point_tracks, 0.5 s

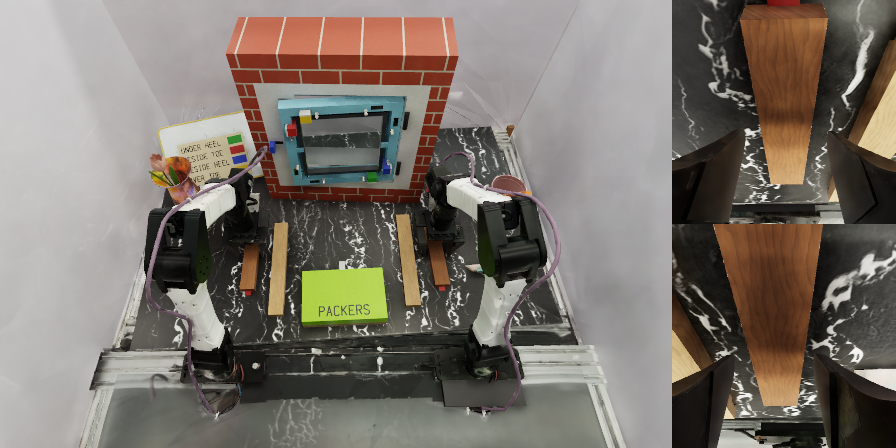R 279 72 1048, 3 52 85, 100 -4 -2, 65. L -242 74 1060, 4 49 87, 100 -3 -3, 66. Camera 964, -4 -52 -85
0: (445.5, 227.8, 0.945)
1: (420.9, 250.5, 1.048)
2: (451.7, 249.3, 1.047)
10: (238.7, 229.9, 0.956)
11: (265.2, 249.8, 1.059)
12: (235.0, 250.7, 1.062)

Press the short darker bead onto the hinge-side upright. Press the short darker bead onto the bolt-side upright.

0: (445.1, 227.6, 0.949)
1: (421.1, 250.1, 1.052)
2: (450.6, 248.8, 1.051)
10: (239.2, 233.0, 0.962)
11: (264.6, 253.7, 1.063)
12: (235.8, 254.5, 1.065)
